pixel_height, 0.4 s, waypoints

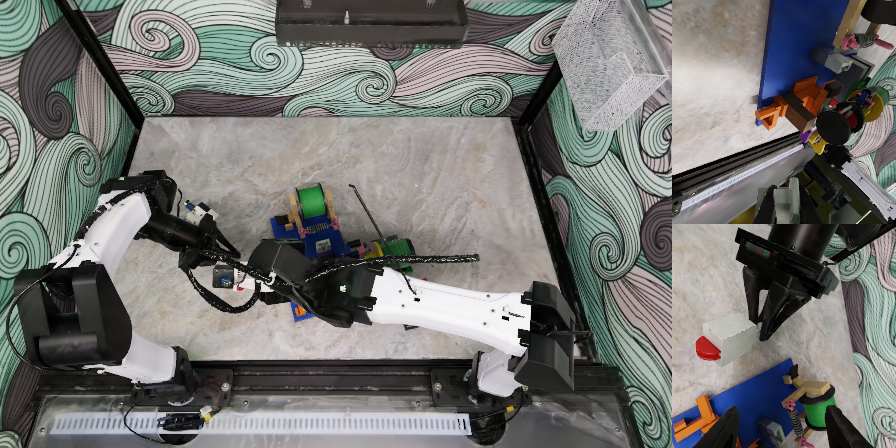R -124 652 282, -55 62 55, 9 -62 78, 58. L -203 736 323, 72 68 -9, 65 -64 41, 14. Camera 890, 1 88 48, 100 -1 0

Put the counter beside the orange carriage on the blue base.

R264260235500500499501 L239244175484468468486
